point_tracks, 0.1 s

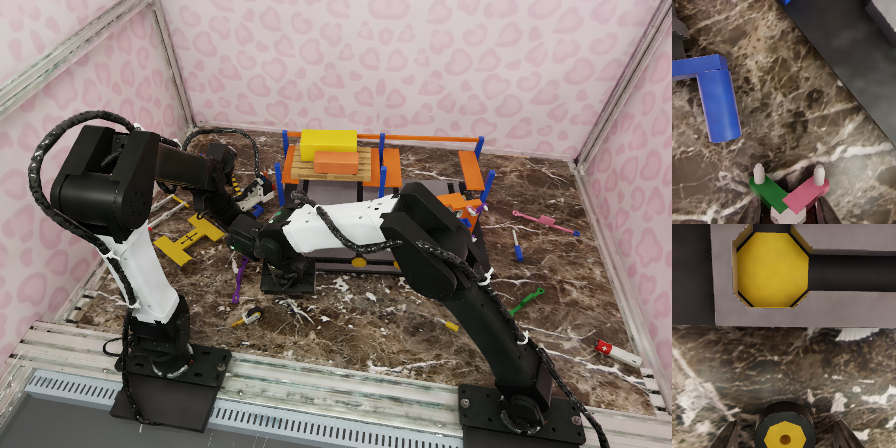R -88 137 863, 1 46 89, 100 2 -2, 52. L -212 19 957, 21 47 86, 73 51 -45, 32. Camera 746, 0 -67 -74
0: (287.5, 268.5, 0.756)
1: (276.7, 289.0, 0.864)
2: (310.9, 289.9, 0.862)
10: (221.8, 206.1, 0.854)
11: (252.0, 238.0, 0.946)
12: (238.0, 226.3, 0.969)

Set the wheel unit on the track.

0: (287.3, 267.3, 0.753)
1: (275.7, 287.8, 0.860)
2: (311.2, 288.9, 0.859)
10: (221.8, 206.1, 0.854)
11: (247.6, 234.4, 0.953)
12: (242.2, 229.8, 0.962)
